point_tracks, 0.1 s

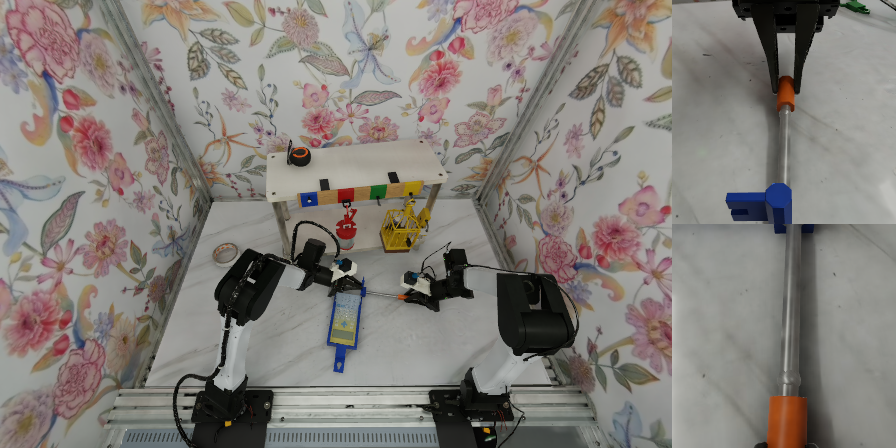R 229 233 912, -70 36 62, 18 -75 64, 16. L 72 196 910, 95 30 9, -18 76 -63, 7. Camera 878, -1 -64 -77
0: (443.0, 289.1, 0.838)
1: (407.9, 302.6, 0.901)
2: (408.1, 292.4, 0.923)
10: (322.7, 275.2, 0.899)
11: (358.2, 289.7, 0.902)
12: (359.3, 282.0, 0.919)

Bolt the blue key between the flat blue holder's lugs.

0: (438.5, 288.7, 0.838)
1: (404.0, 299.8, 0.908)
2: (404.2, 294.0, 0.920)
10: (323.5, 275.6, 0.898)
11: (359.1, 289.5, 0.902)
12: (360.0, 283.9, 0.914)
